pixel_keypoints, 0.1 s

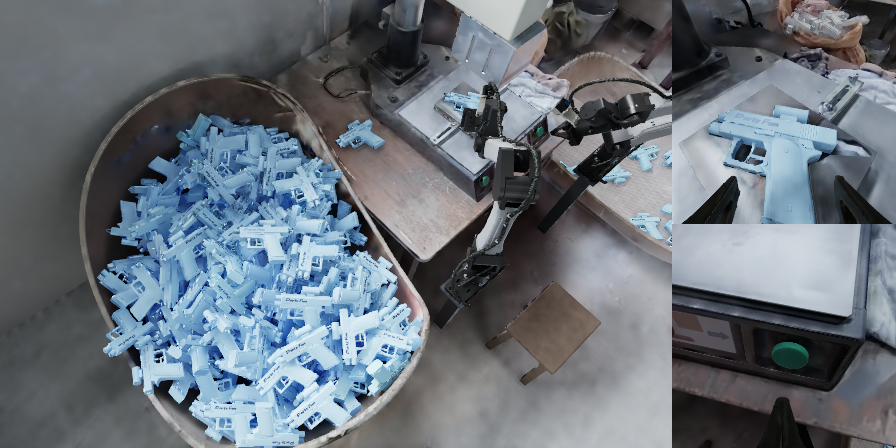R 724 -302 1552, -53 2 85, 57 -73 37, 0. L 451 -361 1497, 6 -61 79, 100 6 -3, 71. Camera 1319, 0 -46 -89

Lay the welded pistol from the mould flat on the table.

R752354500 L647357501653333500628330500
